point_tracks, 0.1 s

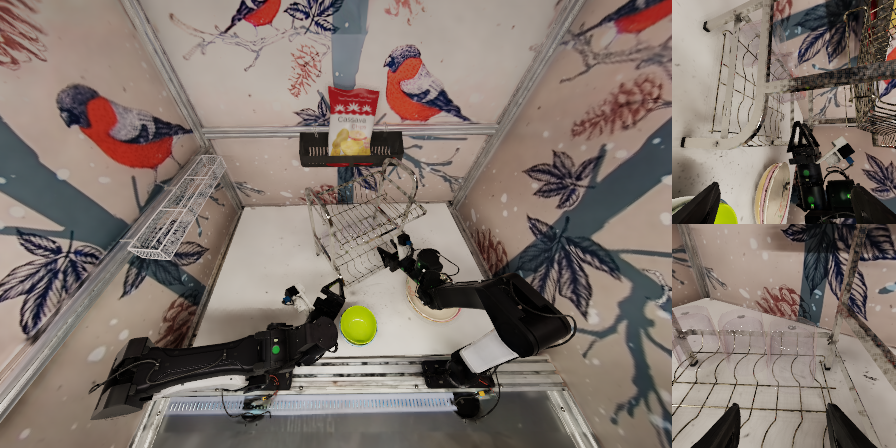R 193 85 786, -52 -52 67, 85 -41 34, 59. L -7 200 603, 35 -47 81, 32 -75 -58, 90. Camera 797, -1 -64 -77
0: (410.3, 266.9, 0.705)
1: (378.3, 250.8, 0.772)
2: (394.0, 241.6, 0.799)
10: (315.8, 327.9, 0.506)
11: (339.6, 281.0, 0.571)
12: (328.0, 302.0, 0.634)

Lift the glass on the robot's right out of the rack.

0: (409.7, 265.9, 0.708)
1: (377.8, 249.9, 0.775)
2: (393.6, 240.8, 0.802)
10: (315.8, 327.9, 0.506)
11: (339.6, 280.9, 0.571)
12: (328.0, 302.0, 0.635)
